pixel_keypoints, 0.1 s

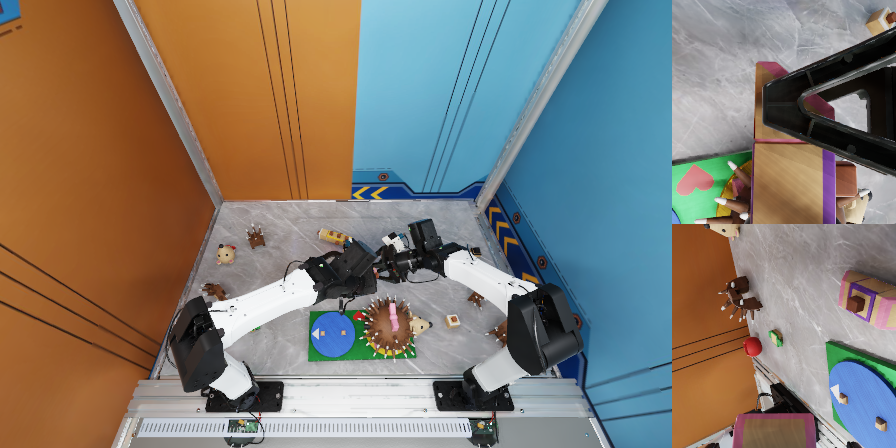R 102 133 812, -87 27 42, 49 67 56, 55. L 90 168 767, 48 23 85, 86 -28 -42, 31. Camera 884, -1 -65 -76

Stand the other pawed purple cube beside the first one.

R574553498532561512536571485 L513587500536589509529591492
